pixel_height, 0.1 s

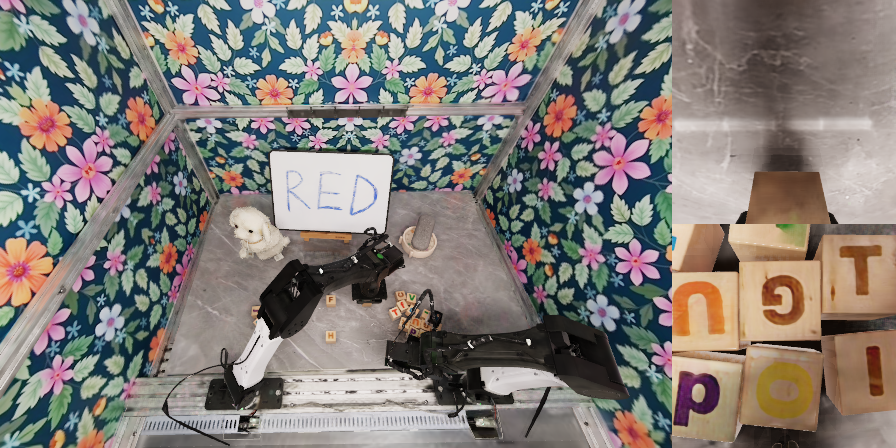R 243 849 208, 18 90 39, 91 -1 -41, 0. L 95 838 347, 1 100 -1, 100 -1 1, 29. Camera 875, 0 79 62, 100 0 0

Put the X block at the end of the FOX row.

L365301029501500503471
